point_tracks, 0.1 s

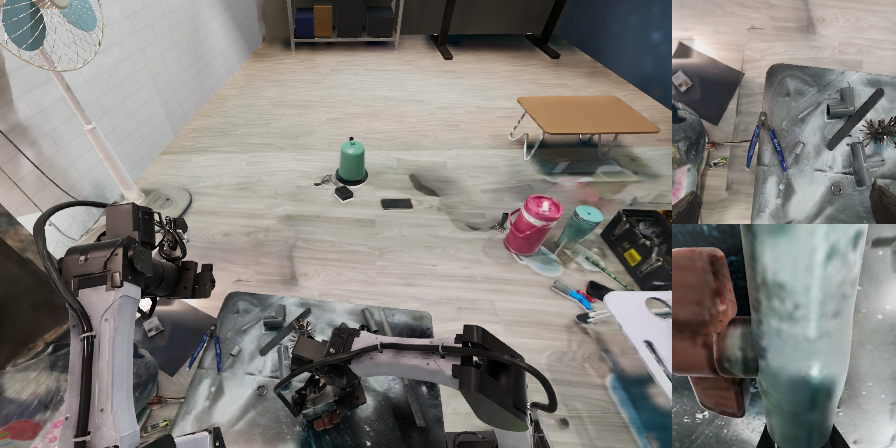R 23 398 740, 5 70 71, -34 -66 67, 23. L -298 121 642, 2 28 96, 100 -2 -2, 92. Camera 848, 0 -68 -73
0: (344.5, 377.3, 0.655)
1: (349.3, 405.4, 0.726)
2: (342.6, 386.3, 0.755)
10: (153.6, 277.2, 0.527)
11: (215.4, 283.8, 0.641)
12: (160.3, 284.8, 0.643)

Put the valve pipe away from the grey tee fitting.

0: (353.4, 392.5, 0.617)
1: (354.2, 412.5, 0.700)
2: (348.7, 404.2, 0.711)
